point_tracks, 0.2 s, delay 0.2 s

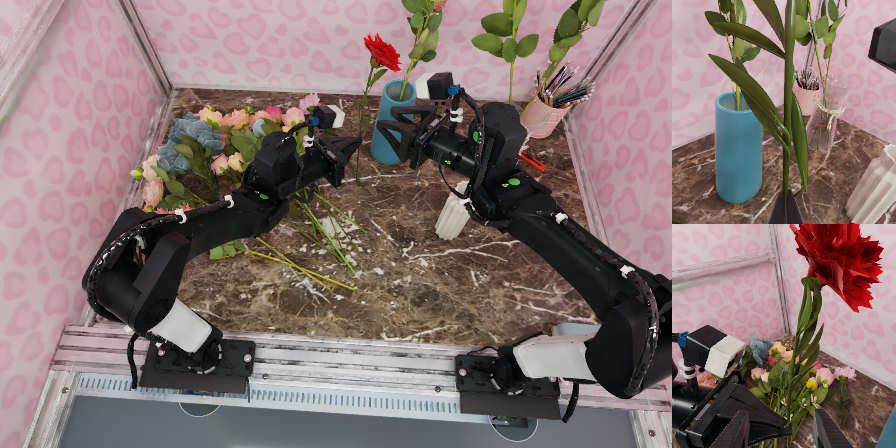R 94 -179 692, -79 -50 35, 62 -62 48, 41. L 39 -158 783, 80 -49 34, 60 65 -47, 0. Camera 871, 0 -46 -89
0: (453.0, 150.7, 0.650)
1: (380.7, 129.0, 0.677)
2: (400.4, 111.2, 0.707)
10: (304.9, 169.8, 0.742)
11: (359.3, 145.3, 0.779)
12: (352.9, 139.6, 0.788)

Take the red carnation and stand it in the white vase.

0: (437.1, 140.6, 0.668)
1: (367.5, 119.6, 0.696)
2: (386.7, 103.5, 0.726)
10: (304.9, 169.9, 0.742)
11: (359.4, 145.3, 0.779)
12: (352.9, 139.6, 0.788)
